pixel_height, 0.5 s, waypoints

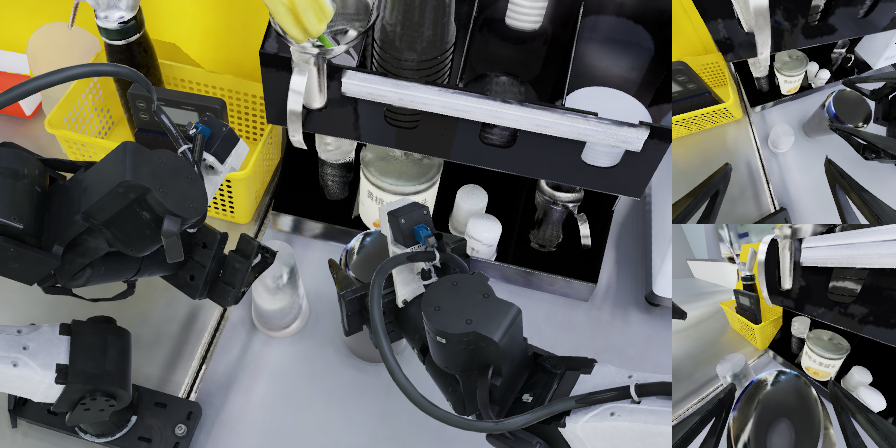R 43 600 402, -41 22 89, 91 -2 42, 91. L -105 563 396, 48 68 55, 80 -8 -60, 91. Camera 770, 0 81 59, 100 0 0

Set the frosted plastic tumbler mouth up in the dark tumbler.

R384258176500500501501 L228236207500500500501
